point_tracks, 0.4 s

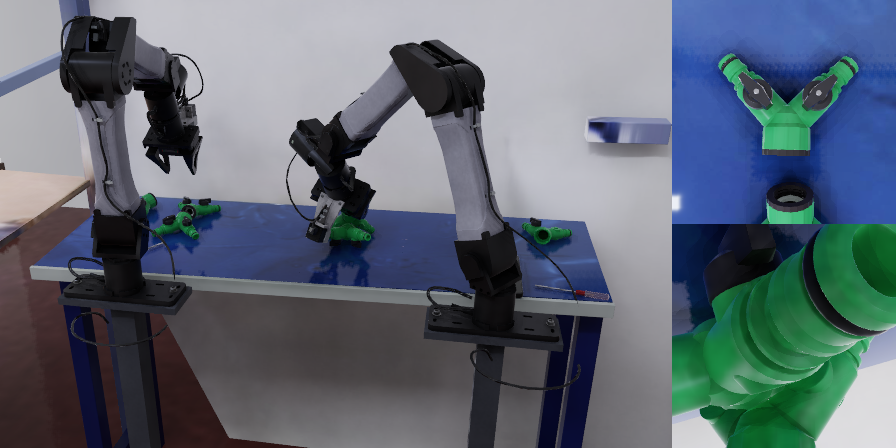R 25 -33 1462, 19 40 89, -85 -38 36, 67. L -328 -119 1508, 6 70 71, 99 7 -15, 54. Camera 610, 0 -92 -39
0: (337.0, 181.0, 1.355)
1: (366.7, 215.9, 1.446)
2: (330.2, 200.0, 1.477)
10: (167.2, 121.9, 1.423)
11: (197.3, 168.4, 1.503)
12: (163.6, 166.5, 1.514)

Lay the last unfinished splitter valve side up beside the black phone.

0: (339.0, 183.8, 1.358)
1: (367.7, 219.8, 1.450)
2: (330.8, 203.5, 1.480)
10: (166.8, 121.1, 1.419)
11: (196.9, 168.0, 1.499)
12: (163.2, 165.9, 1.510)
